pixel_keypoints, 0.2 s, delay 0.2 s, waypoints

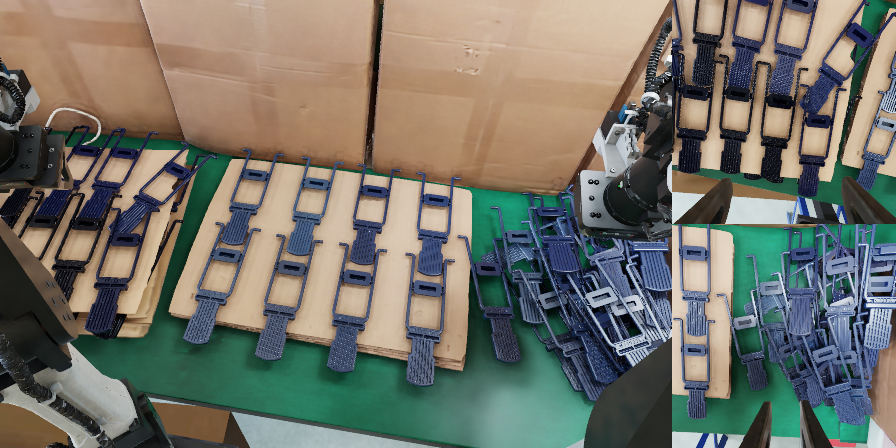R 317 3 633, 4 31 95, 99 8 -7, 20. L -387 -53 664, -1 30 95, 100 -6 3, 76. Camera 728, 0 -60 -80

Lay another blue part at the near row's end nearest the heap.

R808449498738501498775506498 L145374502241435502163442501
